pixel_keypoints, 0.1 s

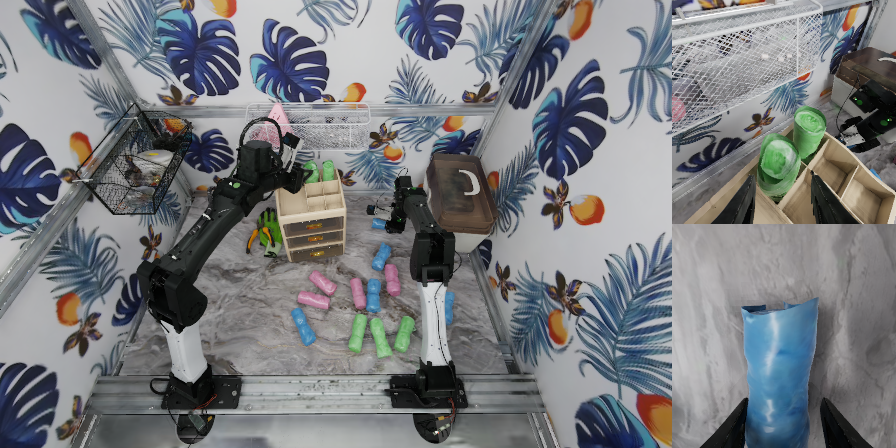R 214 5 1098, -12 37 92, 27 -88 39, 53. L -94 -157 816, 56 -34 76, 79 48 -38, 42. Camera 886, 0 -62 -78

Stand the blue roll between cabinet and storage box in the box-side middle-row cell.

R564485505553514505555495502 L434432486474426485456411490
